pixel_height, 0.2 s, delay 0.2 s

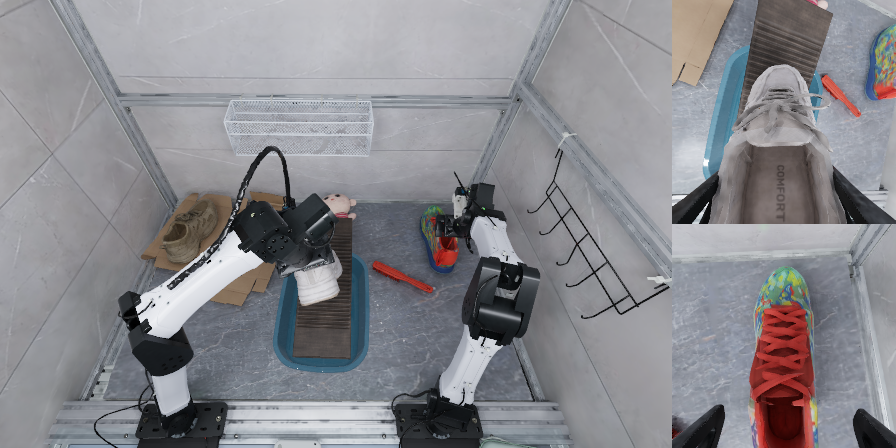R 367 748 619, 3 81 58, 100 0 -6, 91. L -53 600 399, 17 90 41, 95 -26 19, 77. Camera 899, 1 76 65, 100 -1 0

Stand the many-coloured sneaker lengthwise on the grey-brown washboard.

R447231112501501499501 L310261299500500500460
